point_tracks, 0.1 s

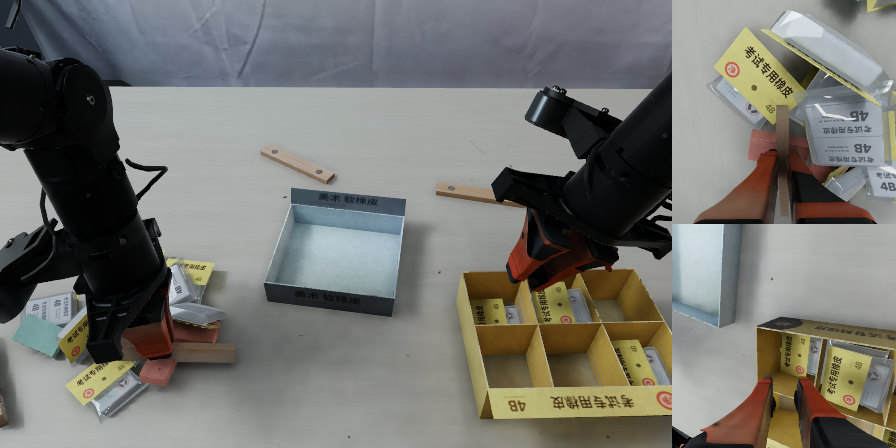R 169 38 508, -42 65 63, 91 29 30, 18. L -160 105 524, 17 82 54, -7 -54 84, 7. Camera 476, -1 -71 -71
0: (633.1, 169.2, 0.432)
1: (513.1, 262.3, 0.502)
2: (548.5, 274.0, 0.513)
10: (104.2, 232.0, 0.458)
11: (159.0, 331.2, 0.535)
12: (153.4, 352.6, 0.512)

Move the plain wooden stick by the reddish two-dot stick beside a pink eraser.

0: (633.2, 169.1, 0.432)
1: (513.2, 262.2, 0.502)
2: (548.7, 274.0, 0.513)
10: (97.1, 221.9, 0.443)
11: (155.3, 327.1, 0.517)
12: (150.9, 343.4, 0.500)
